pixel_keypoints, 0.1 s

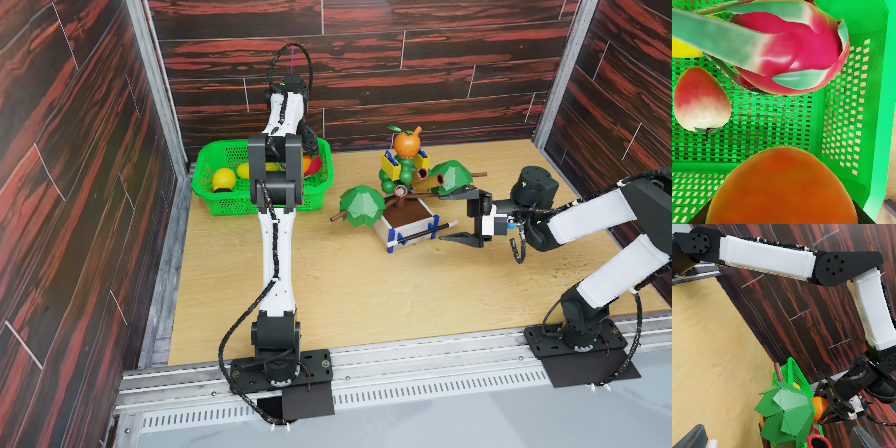R 225 -11 933, -99 9 -10, -7 -97 -23, 80. L -100 -168 1178, 0 42 91, 99 -15 7, 70. Camera 835, 0 -73 -68

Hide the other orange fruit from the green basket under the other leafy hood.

L457357487476395488447401489
